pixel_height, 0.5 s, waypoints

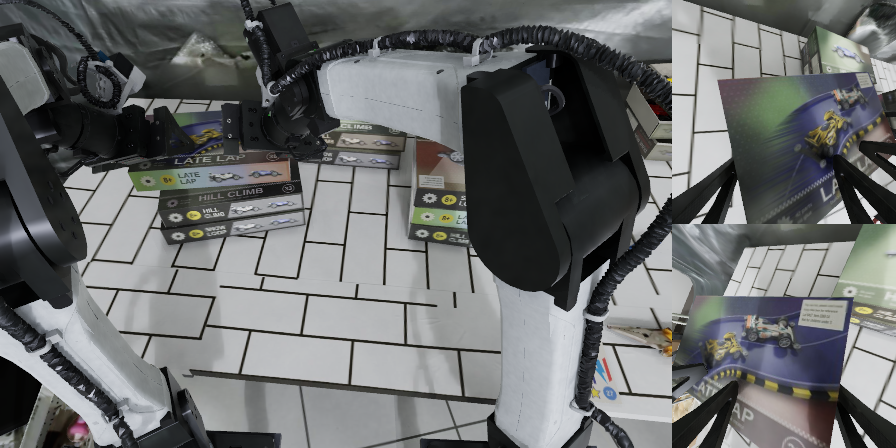R -117 408 495, -47 75 46, 88 35 31, 94. L -264 406 484, 40 74 55, 91 -37 -17, 94. Camera 558, -1 77 64, 100 1 0

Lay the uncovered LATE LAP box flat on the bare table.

R223167183503492510500 L145181170499502493500
